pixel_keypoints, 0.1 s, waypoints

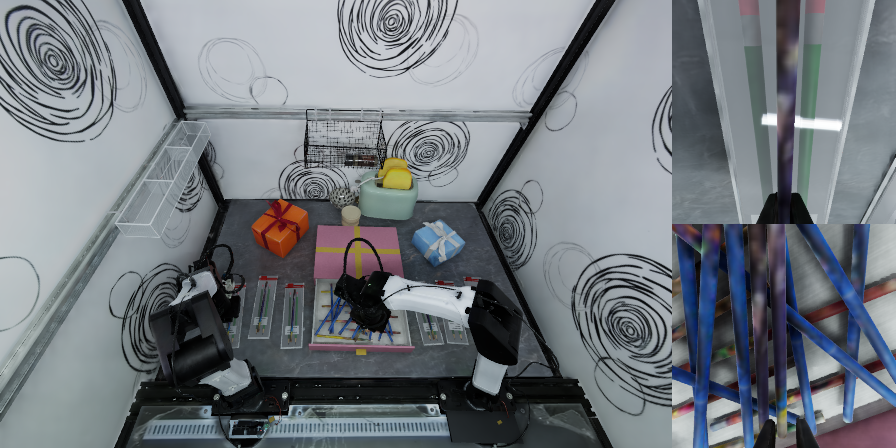R 98 301 828, 2 59 80, 89 36 -29, 15. L -337 298 859, -2 64 76, 99 -7 8, 6. Camera 884, 2 -64 -77

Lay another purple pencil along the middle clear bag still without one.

R536627502526643504539652501 L382617501397640501392641502
